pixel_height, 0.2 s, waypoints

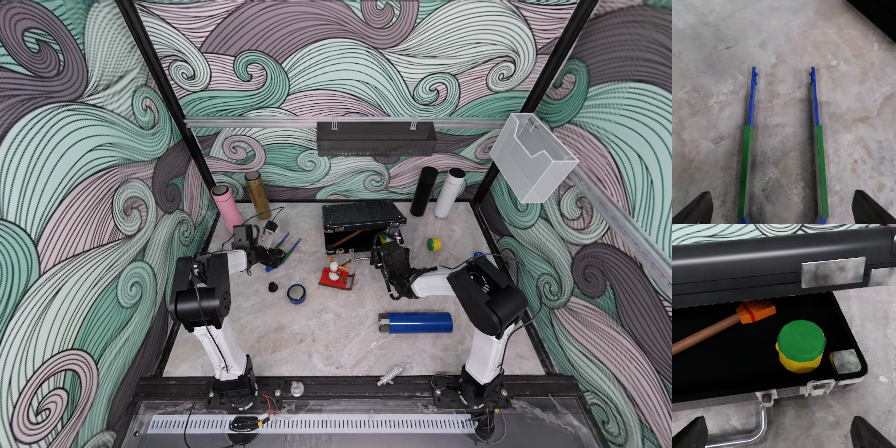R 176 796 562, -1 47 88, 100 4 -1, 85. L -228 821 574, 33 71 62, 88 0 -47, 81. Camera 876, 0 76 65, 100 1 0

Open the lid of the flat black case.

R381237089515487496501 L275251055500500500501
